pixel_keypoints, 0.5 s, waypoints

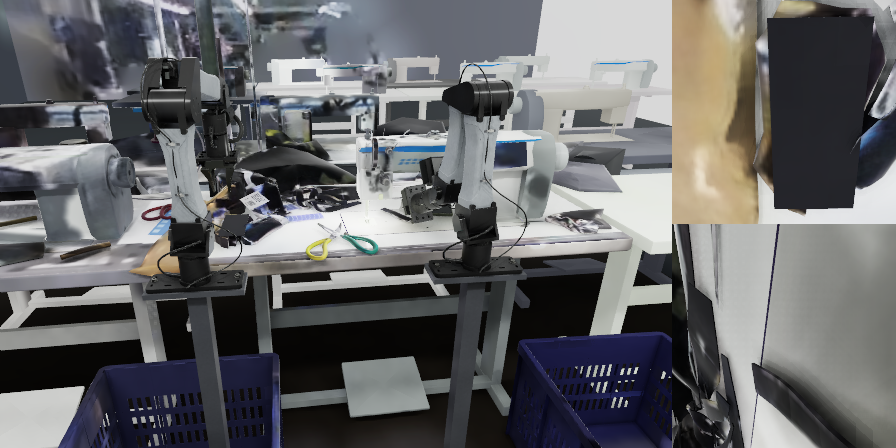R 194 -42 1348, -37 15 91, 22 97 -7, 0. L -295 -95 1211, 1 90 43, 100 -4 7, 36. Camera 510, -1 -92 -38

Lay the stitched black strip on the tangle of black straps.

R590474503567484502569494502 L382378500400445500375446500
